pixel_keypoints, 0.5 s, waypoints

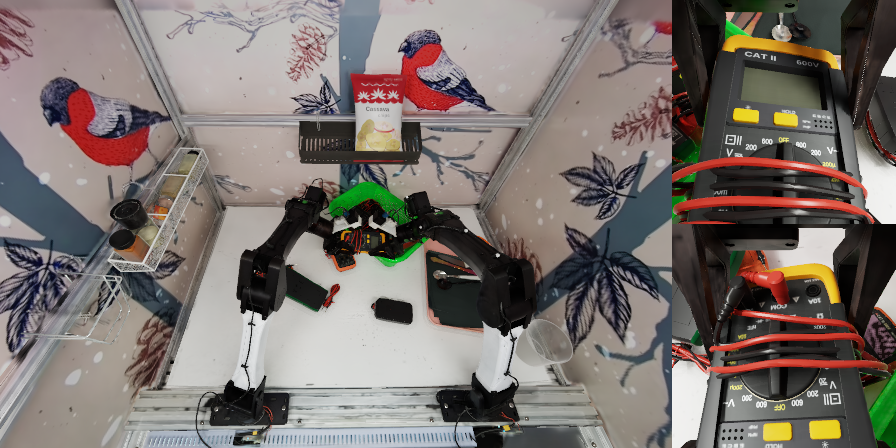R 120 62 878, -81 32 49, 11 -75 65, 71. L 53 62 887, 82 43 39, -9 75 -66, 67. Camera 887, 1 -64 -77

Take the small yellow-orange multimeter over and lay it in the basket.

R572512499537538515537519484 L485505498515549491517509507
